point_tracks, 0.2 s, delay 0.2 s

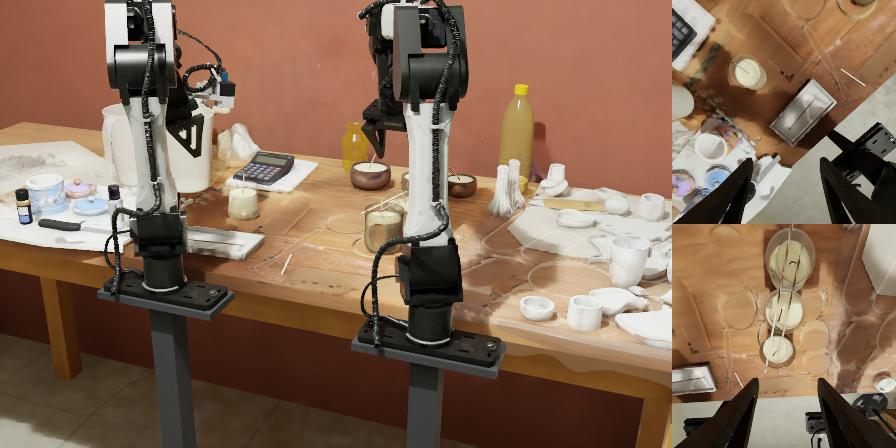R 110 -125 1390, 8 85 53, 90 16 -41, 60. L -266 -144 1427, 27 84 47, 39 35 -85, 68. Camera 602, 0 -92 -38
0: (394.9, 91.0, 1.326)
1: (377.3, 151.1, 1.406)
2: (418.9, 156.8, 1.374)
10: (166.3, 84.9, 1.370)
11: (196.6, 151.8, 1.389)
12: (185.2, 139.2, 1.464)

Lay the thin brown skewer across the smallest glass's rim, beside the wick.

0: (397.0, 81.9, 1.310)
1: (379.6, 141.9, 1.393)
2: (422.0, 147.1, 1.363)
10: (177.0, 112.6, 1.393)
11: (190.9, 182.1, 1.402)
12: (196.7, 168.2, 1.476)
